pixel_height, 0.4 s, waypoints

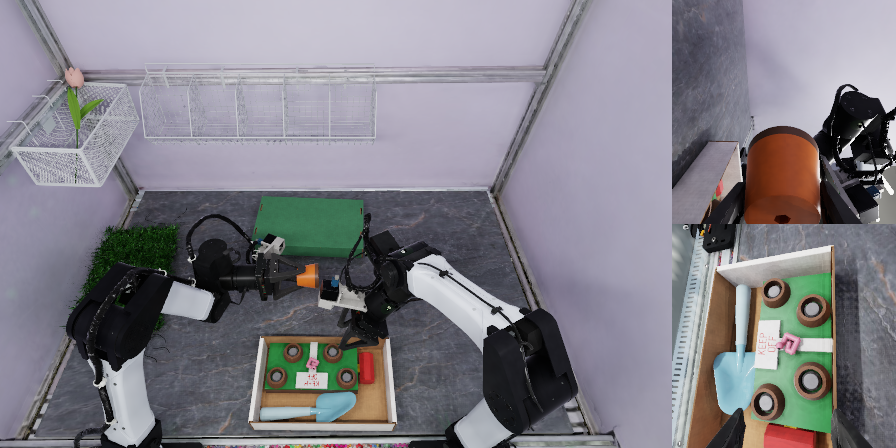R 17 733 331, -63 73 -26, -3 31 95, 55. L -77 717 459, 100 1 3, 1 -100 3, 46. Camera 864, 0 76 65, 100 0 0

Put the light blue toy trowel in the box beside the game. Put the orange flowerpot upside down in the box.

R352308157515504542511 L300276147500500500490
